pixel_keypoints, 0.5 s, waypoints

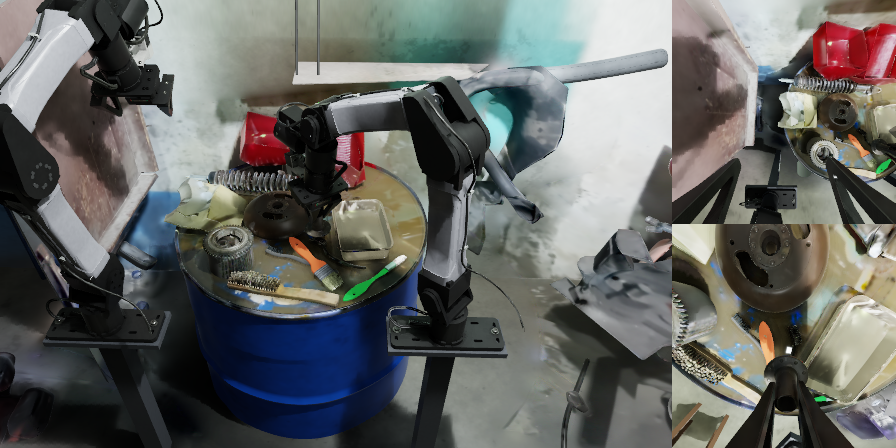R -40 -19 1081, -8 65 75, 85 -35 40, 24. L -360 -216 992, 1 38 92, 100 1 -2, 92. Camera 790, 0 -77 -64

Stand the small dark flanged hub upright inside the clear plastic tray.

R533406548516470547526458547 L285266500
